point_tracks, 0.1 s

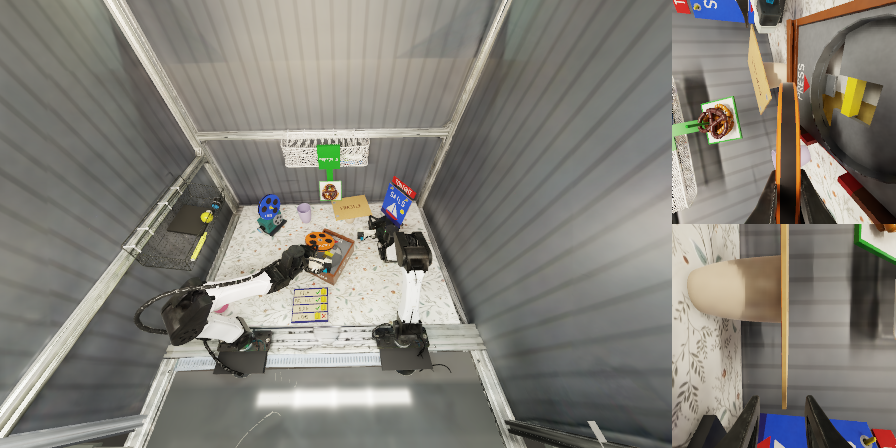R 181 -22 1033, -39 -67 64, -3 -68 -73, 34. L -88 106 856, 44 -37 82, -19 85 49, 14. Camera 901, -2 -63 -78
0: (382.7, 235.9, 0.956)
1: (370.0, 223.2, 1.052)
2: (371.0, 216.1, 1.013)
10: (299.4, 263.1, 0.758)
11: (315.2, 251.3, 0.864)
12: (316.3, 245.2, 0.847)

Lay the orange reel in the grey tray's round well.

0: (382.7, 235.9, 0.956)
1: (369.9, 223.3, 1.052)
2: (371.0, 216.1, 1.013)
10: (302.4, 264.8, 0.726)
11: (318.2, 251.4, 0.830)
12: (318.9, 247.6, 0.821)
